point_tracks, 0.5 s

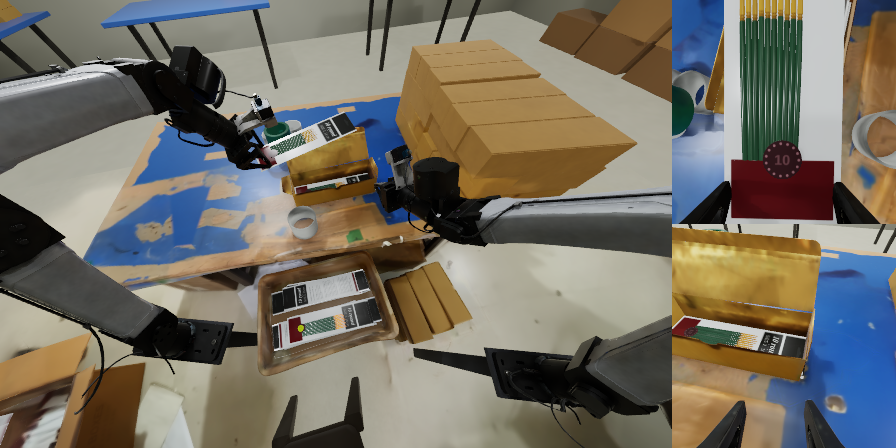R 136 -113 530, -36 -47 80, 91 -38 19, 43. L -198 -188 509, 45 12 89, 42 85 -33, 73. Camera 528, -4 -52 -85
0: (413.8, 199.6, 0.433)
1: (374.4, 187.9, 0.524)
2: (393.6, 180.3, 0.536)
10: (218.7, 129.5, 0.403)
11: (268.2, 167.5, 0.494)
12: (258.1, 142.5, 0.525)

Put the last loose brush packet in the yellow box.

0: (413.8, 199.7, 0.434)
1: (374.5, 188.0, 0.524)
2: (393.6, 180.5, 0.536)
10: (242.0, 126.2, 0.418)
11: (279.2, 167.0, 0.516)
12: (273.1, 144.1, 0.541)
